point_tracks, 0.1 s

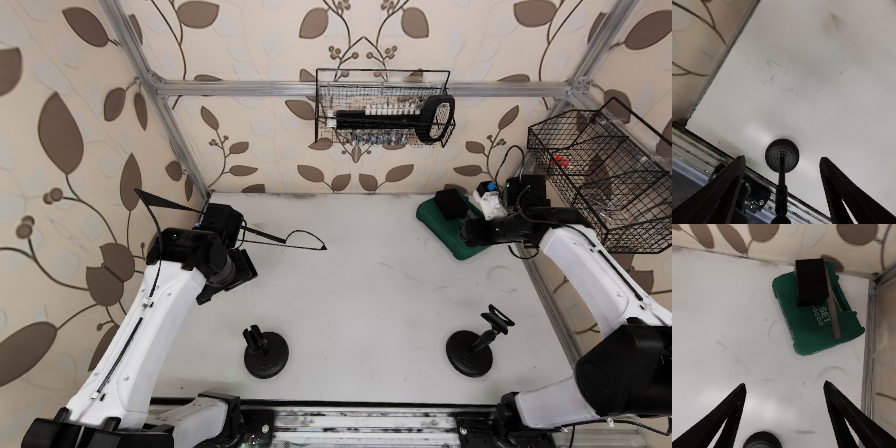R 363 22 752, -9 10 99, 99 -13 10, 79. L -241 128 646, -18 37 91, 84 -42 34, 78. Camera 802, 0 -63 -77
0: (507.8, 228.5, 0.633)
1: (458.4, 235.0, 0.747)
2: (494.3, 229.8, 0.757)
10: (217.3, 268.9, 0.537)
11: (248.5, 271.1, 0.662)
12: (205.9, 292.4, 0.629)

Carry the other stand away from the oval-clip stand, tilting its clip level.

done
